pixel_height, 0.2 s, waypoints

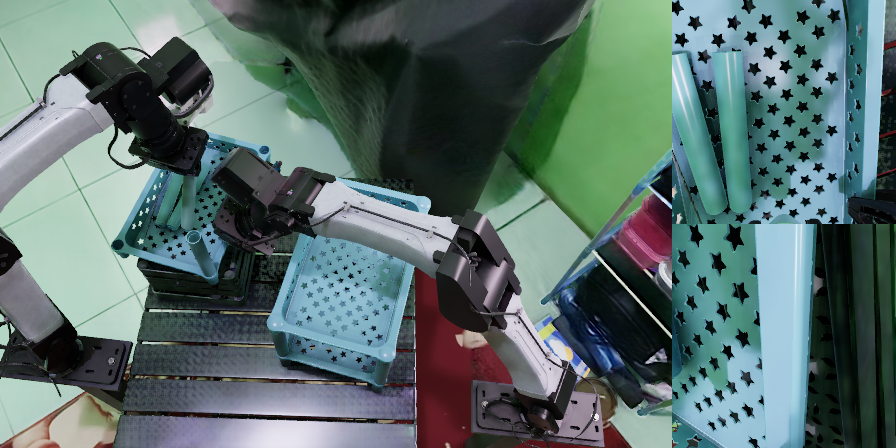R -176 846 436, -56 81 16, 78 58 -24, 12. L -228 754 511, 12 98 14, 93 -6 -35, 21. Camera 984, 0 88 48, 100 0 0

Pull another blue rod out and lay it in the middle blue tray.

R227237139500500500488 L201172171502494505496
